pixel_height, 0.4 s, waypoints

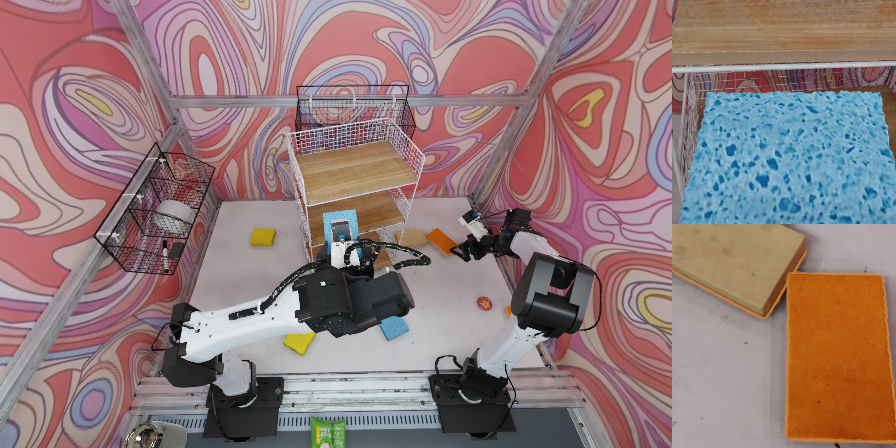R 424 770 551, -41 73 55, 81 2 58, 91. L 13 482 345, -7 22 97, 99 -9 9, 65. Camera 884, 0 77 64, 100 0 0

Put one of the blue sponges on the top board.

R462244115 L358188465501496509460
